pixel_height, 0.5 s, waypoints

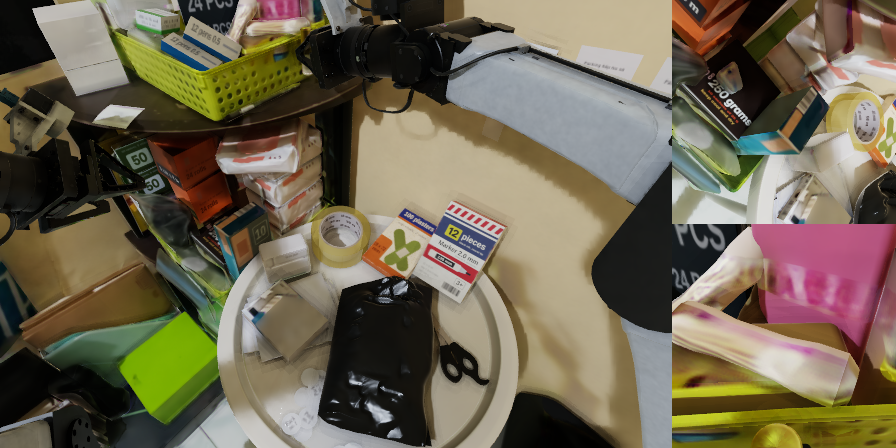R -43 210 536, -68 27 68, 71 1 70, 17. L -282 306 335, 43 69 58, 85 -53 0, 74. Camera 534, 0 73 68, 100 1 0

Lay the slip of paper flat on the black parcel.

R307052324500500500485 L051097338528507562501
